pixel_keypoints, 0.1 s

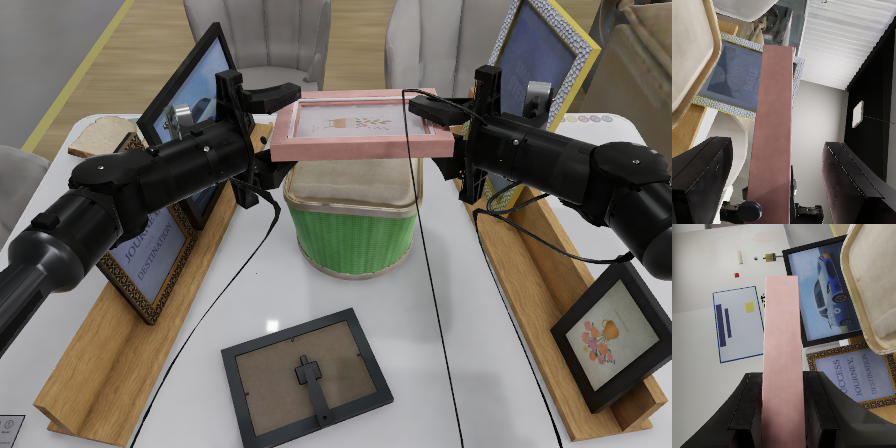R 99 -119 581, -73 -39 57, 4 80 60, 19. L -52 -116 579, 71 -43 56, -2 -80 -59, 54. Camera 706, -1 -67 -75

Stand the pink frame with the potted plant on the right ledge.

R683393499587332509585356489 L342417497431313496437407500
